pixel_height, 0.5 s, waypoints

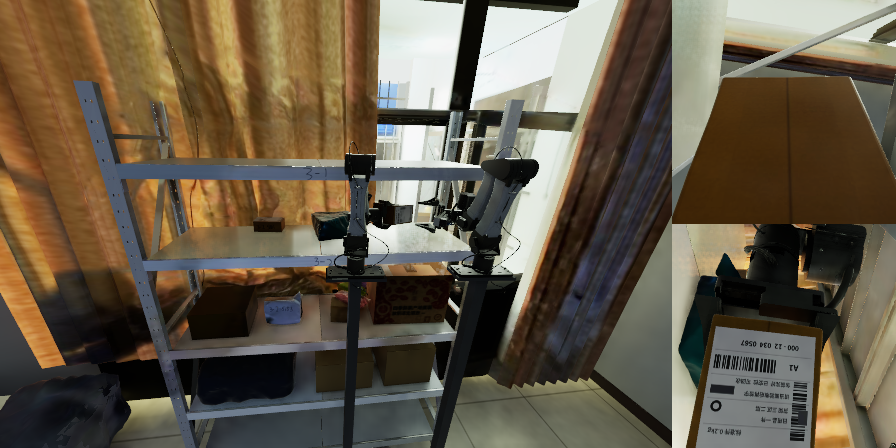R 357 279 953, -98 -1 19, 1 -100 0, 92. L 261 297 1009, 91 8 40, 1 -99 16, 78. Camera 449, 0 33 95, 100 -1 0

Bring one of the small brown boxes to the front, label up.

R420213163489516499500 L394212164504503499492
